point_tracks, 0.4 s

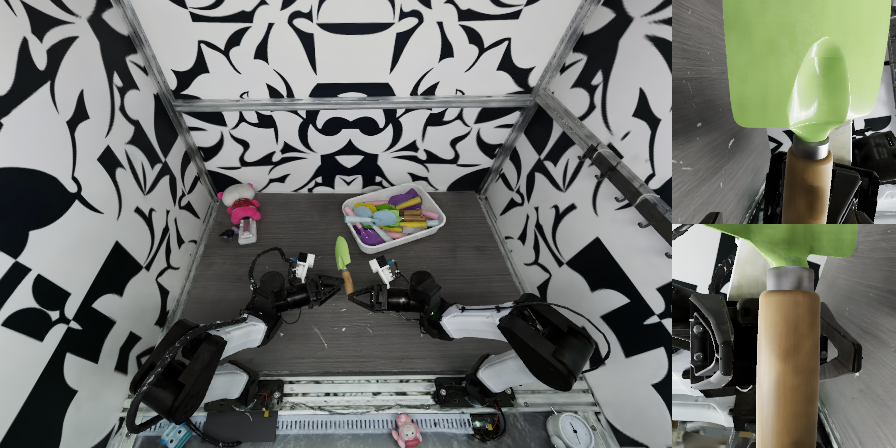R 47 198 763, -99 -1 16, 14 36 92, 23. L 4 169 783, 94 -20 27, 15 -47 -87, 60. Camera 884, 0 -63 -78
0: (399.1, 300.0, 0.745)
1: (352.8, 296.5, 0.744)
2: (354.1, 298.5, 0.783)
10: (294.9, 297.2, 0.750)
11: (339.9, 281.0, 0.748)
12: (335.4, 289.3, 0.818)

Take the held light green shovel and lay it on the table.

0: (399.0, 300.1, 0.745)
1: (353.1, 297.3, 0.755)
2: (353.8, 298.2, 0.773)
10: (303.8, 292.1, 0.753)
11: (348.4, 275.4, 0.750)
12: (343.4, 283.4, 0.820)
